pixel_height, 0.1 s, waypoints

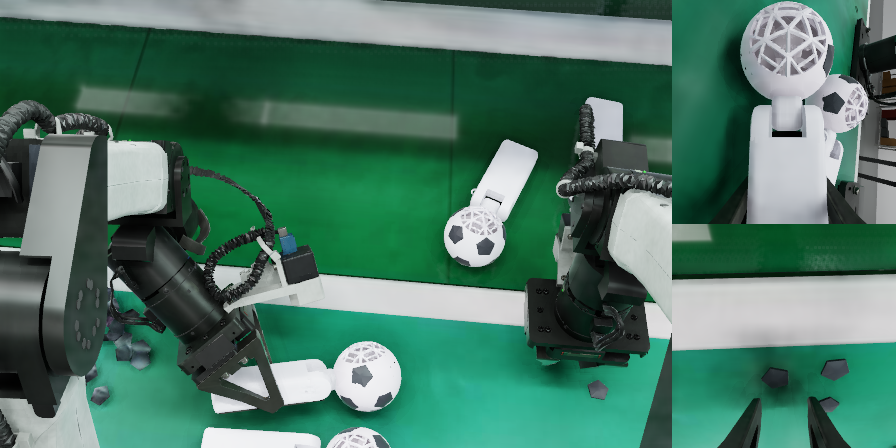R 224 685 265, 3 100 -6, 99 -4 -11, 33. L -63 669 228, 61 62 -49, 16 -70 -69, 44. Camera 709, 0 85 52, 100 0 0

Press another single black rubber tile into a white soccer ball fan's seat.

R559341031505496504501 L268386038501500501456
